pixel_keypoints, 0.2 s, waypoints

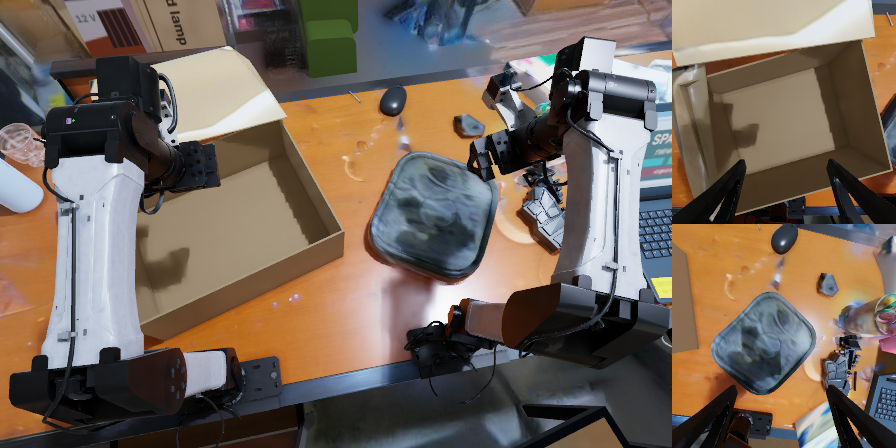R 281 -117 641, -11 5 99, 94 -33 12, 95. L -245 -74 604, -6 6 100, 98 -17 7, 83. Camera 783, 0 -43 -90

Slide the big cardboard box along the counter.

R708388531634433522687397527 L344396538397412531339430529
